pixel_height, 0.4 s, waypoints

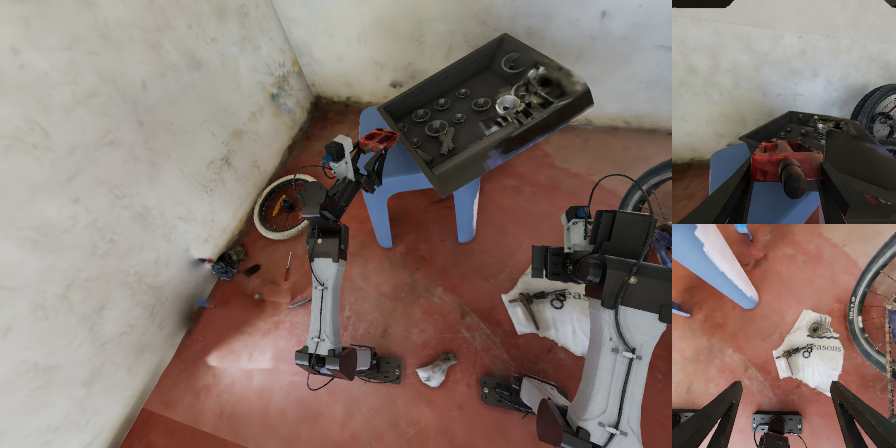R 296 674 239, 8 87 48, 98 2 -19, 92. L -57 425 456, 65 -21 73, 74 0 -67, 61. Camera 998, -27 81 52, 95 32 0

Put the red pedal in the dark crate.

R560260324 L408144568488502511494
